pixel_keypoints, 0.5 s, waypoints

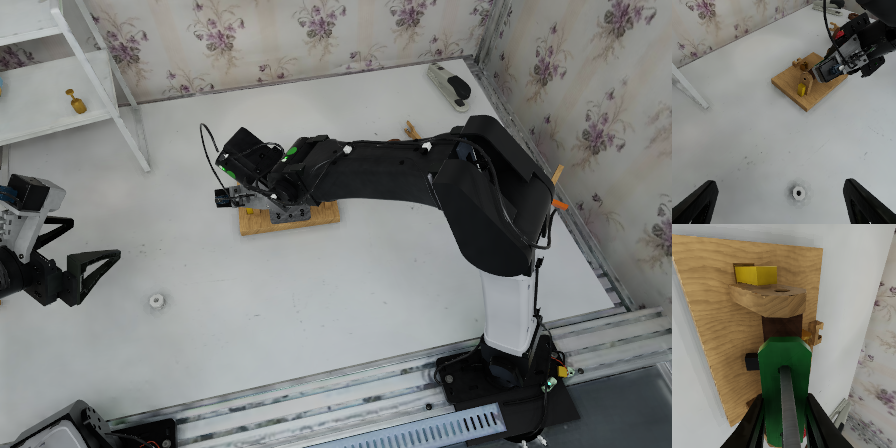R -85 -62 771, -8 -10 99, -11 -99 -11, 30. L -338 22 584, 46 -31 83, 84 46 -29, 92. Camera 712, 0 -54 -84

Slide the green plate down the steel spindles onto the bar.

R451453508454458505451442509 L155579500280553501227497499
